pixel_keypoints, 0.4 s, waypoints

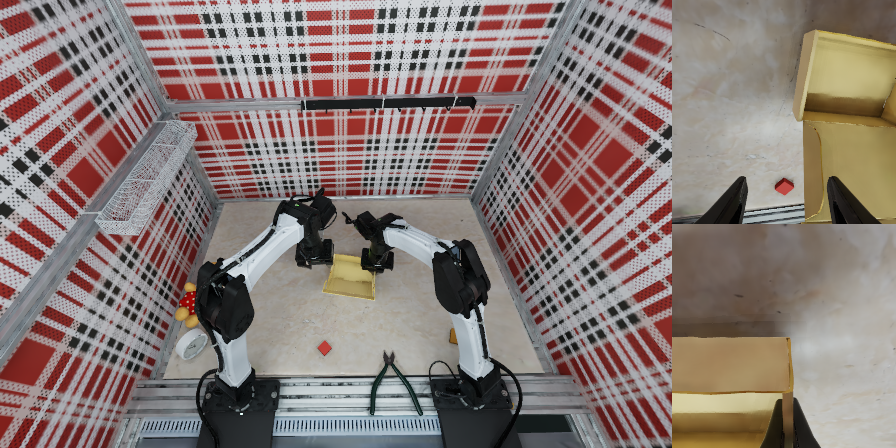R 131 162 927, 0 64 76, 99 13 -10, 5. L -49 122 825, 15 59 79, 99 -7 -14, 58. Camera 884, -2 -64 -77

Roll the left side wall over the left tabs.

R538539513532570510536569513 L463536502487566502458572496
